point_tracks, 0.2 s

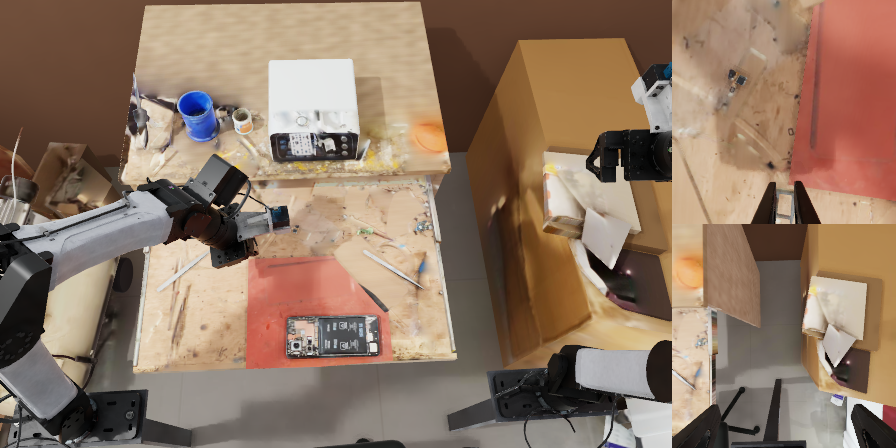R 417 -89 711, -5 0 100, 100 -2 5, 95. L -154 45 906, 35 31 88, 20 90 -40, 15. Camera 885, 3 -44 -90
0: (688.1, 150.3, 0.591)
1: (586.2, 162.9, 0.708)
2: (663.5, 162.0, 0.714)
10: (214.7, 228.7, 0.800)
11: (253.2, 257.1, 0.899)
12: (250.7, 239.9, 0.913)

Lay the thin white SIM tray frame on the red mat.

0: (688.1, 150.4, 0.591)
1: (586.2, 162.9, 0.708)
2: (663.4, 162.0, 0.714)
10: (223.7, 242.9, 0.793)
11: (262.0, 264.0, 0.896)
12: (259.9, 254.0, 0.904)
